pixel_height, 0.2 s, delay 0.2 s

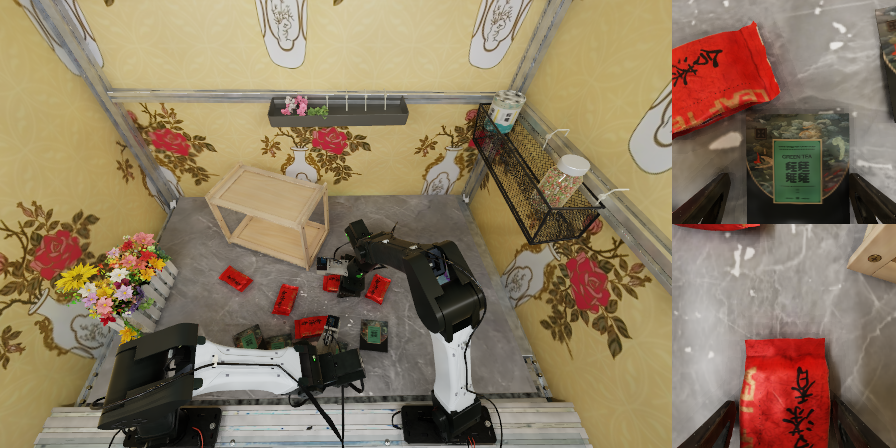R 11 785 415, -44 90 1, 6 1 100, 73. L -28 783 200, 10 90 42, 97 1 -25, 90. Camera 799, 0 77 64, 100 1 0

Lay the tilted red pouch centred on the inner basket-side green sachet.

R342285012500500499491 L329361008499500500491
